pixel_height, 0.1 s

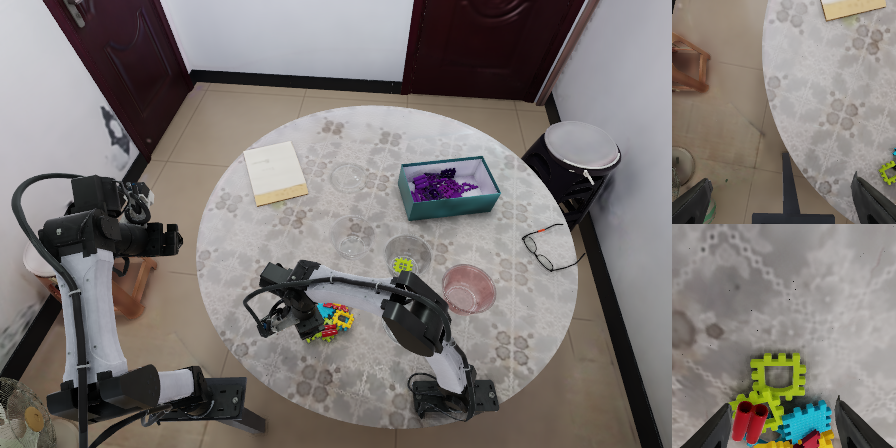R -97 915 307, -9 99 -4, -47 0 88, 68. L -397 661 401, 1 88 47, 100 -3 4, 92. Camera 980, -1 83 56, 100 2 0

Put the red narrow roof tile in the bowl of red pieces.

R305323065500501499498 L157243319500500500500
